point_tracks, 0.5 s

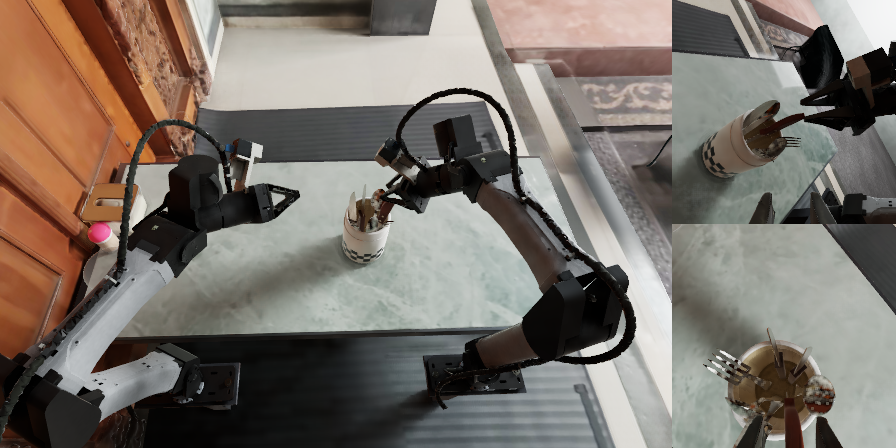R 111 -68 803, -66 11 75, 43 -76 49, 31. L -85 -53 711, 79 -24 56, 57 -1 -82, 23. Camera 892, 1 -51 -86
0: (437.6, 180.9, 0.713)
1: (384.4, 200.6, 0.790)
2: (393.1, 183.2, 0.815)
10: (229.2, 210.2, 0.644)
11: (295.9, 195.0, 0.693)
12: (285.0, 196.6, 0.729)

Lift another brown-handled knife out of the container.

0: (410.0, 172.0, 0.693)
1: (362.7, 188.5, 0.783)
2: (373.3, 173.9, 0.801)
10: (229.2, 210.2, 0.644)
11: (295.9, 195.0, 0.693)
12: (284.9, 196.6, 0.729)
